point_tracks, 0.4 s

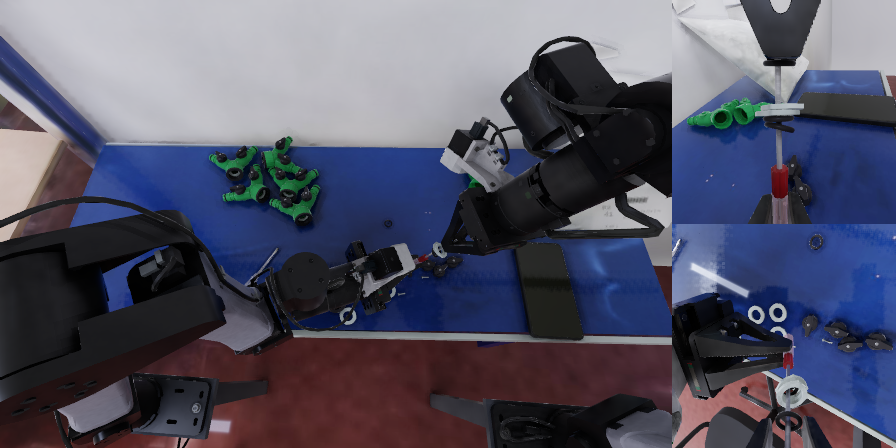R 157 23 414, -36 40 84, 89 -11 44, 19. L 116 60 487, 94 -26 22, 31 90 -29, 10. Camera 549, -4 -43 -90
0: (539.1, 197.7, 0.314)
1: (445.0, 243.5, 0.406)
2: (466.9, 239.4, 0.423)
10: (338.4, 286.8, 0.461)
11: (415.8, 272.6, 0.483)
12: (408.3, 254.3, 0.491)

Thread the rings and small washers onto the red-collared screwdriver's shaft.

0: (549.5, 171.2, 0.295)
1: (447.6, 226.9, 0.387)
2: (477.4, 221.7, 0.407)
10: (338.4, 286.8, 0.461)
11: (414.5, 269.5, 0.484)
12: (409.5, 257.3, 0.490)
